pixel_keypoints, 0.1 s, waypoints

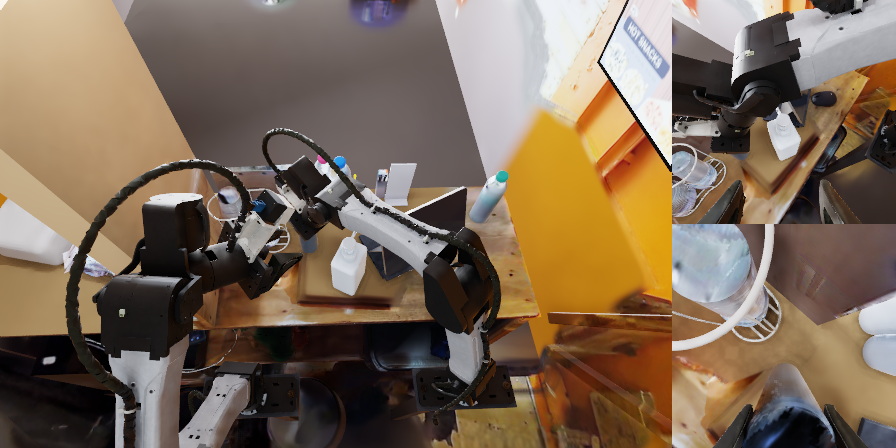R -72 -7 867, -31 15 94, 71 -62 33, 46. L -79 35 581, 64 -18 75, 63 67 -39, 51. Camera 894, -2 -49 -87

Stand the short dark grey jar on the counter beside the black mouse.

R484481492466498501473489484 L383563500462555502437511499
